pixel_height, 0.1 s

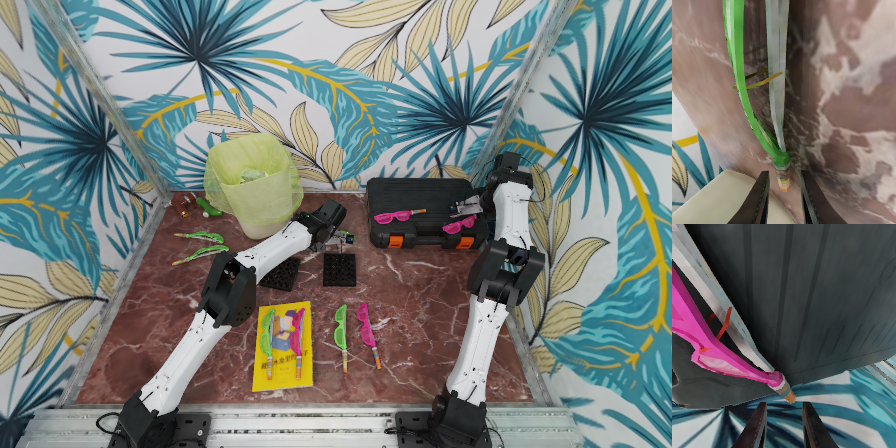R 464 678 587, 22 90 39, -12 -37 92, 26. L -59 773 563, -13 80 59, -12 57 -81, 26. Camera 793, 1 79 62, 100 -1 0

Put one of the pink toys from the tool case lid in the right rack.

R479215099499499502501 L315235014500499499501
